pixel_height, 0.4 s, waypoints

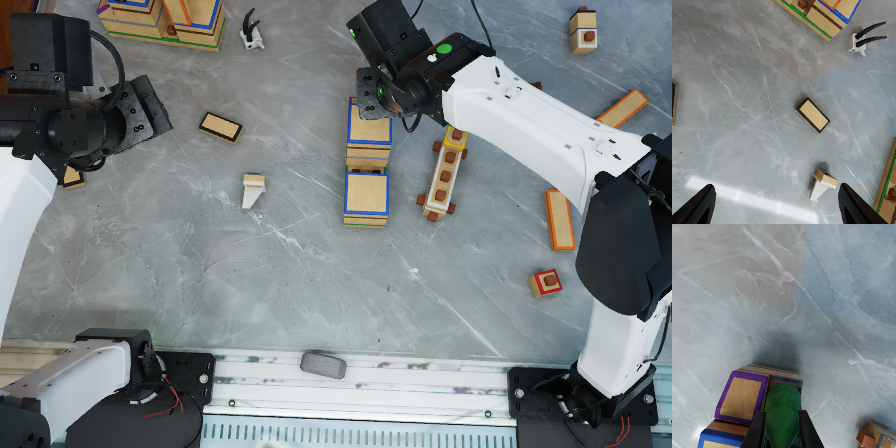R 76 687 431, -9 87 48, 99 2 13, 20. L -252 612 339, 3 86 50, 92 -22 33, 81. Camera 792, 1 95 32, 100 -1 0

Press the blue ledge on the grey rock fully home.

R385094120500499500510 L131124181500500500501
